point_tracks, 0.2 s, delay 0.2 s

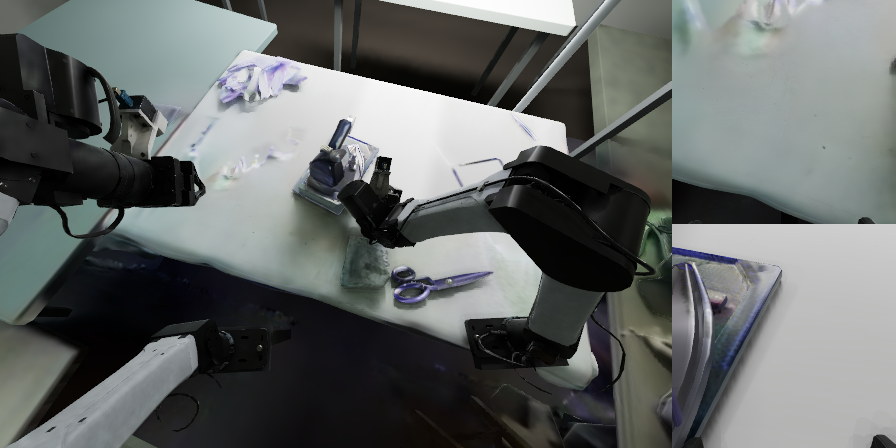R 108 -103 644, 14 -60 79, 98 18 -4, 78. L -267 -58 397, -3 -1 100, 100 -4 3, 70. Camera 562, 2 -39 -92
0: (374.8, 210.5, 0.549)
1: (357.5, 183.4, 0.646)
2: (392.9, 189.5, 0.642)
10: (113.9, 176.8, 0.277)
11: (205.6, 189.2, 0.399)
12: (151.2, 190.9, 0.396)

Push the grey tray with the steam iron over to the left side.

0: (378.6, 204.0, 0.554)
1: (359.8, 178.5, 0.652)
2: (395.8, 183.4, 0.647)
10: (113.8, 176.6, 0.277)
11: (205.6, 189.0, 0.399)
12: (151.1, 190.7, 0.396)
